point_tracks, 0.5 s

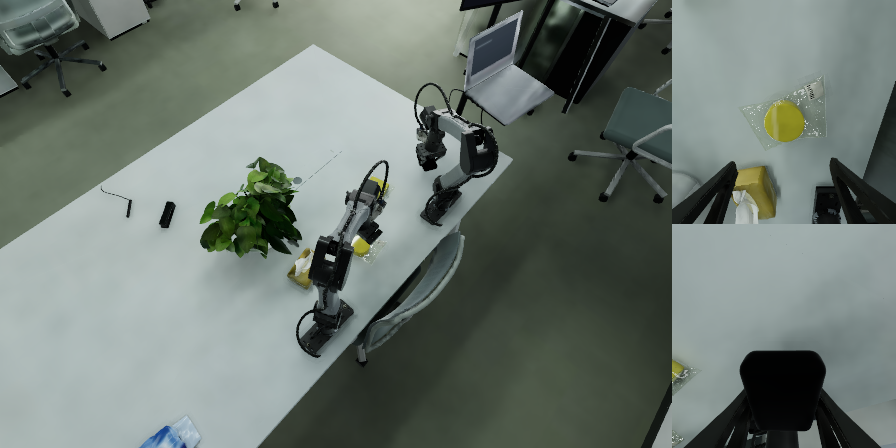R 370 -253 1583, 0 50 87, 95 -26 15, 58. L 88 31 1357, 6 39 92, 74 60 -30, 92. Camera 1314, 0 -50 -86
0: (433.8, 141.4, 1.478)
1: (418.5, 163.8, 1.577)
2: (436.1, 159.3, 1.588)
10: (361.5, 218.8, 1.246)
11: (373.7, 242.8, 1.340)
12: (349.4, 223.1, 1.374)

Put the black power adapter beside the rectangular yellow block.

0: (416.4, 152.0, 1.475)
1: (403.0, 173.7, 1.574)
2: (419.6, 170.1, 1.582)
10: (361.5, 218.9, 1.247)
11: (373.9, 242.9, 1.339)
12: (349.2, 223.1, 1.374)
